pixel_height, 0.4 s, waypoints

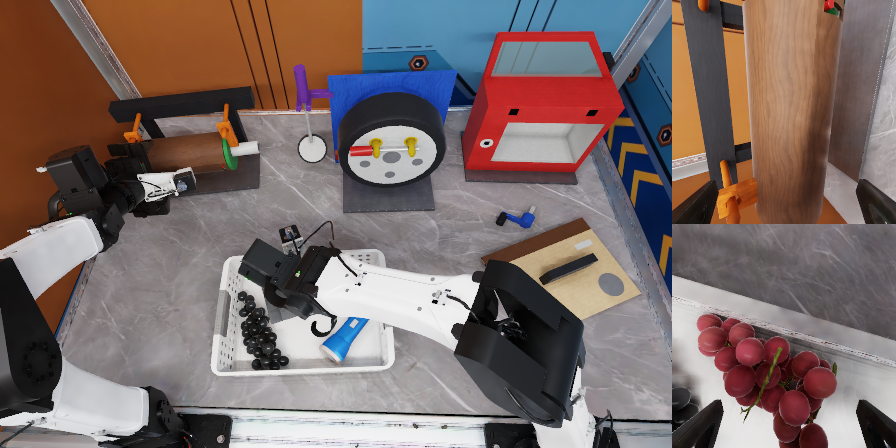R -94 680 249, -13 93 33, 95 3 31, 98. L -389 577 477, 9 48 87, 5 87 -49, 98. Camera 720, -5 86 50, 100 6 0

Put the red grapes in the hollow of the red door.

R302290018500500505501 L157168143500500500501
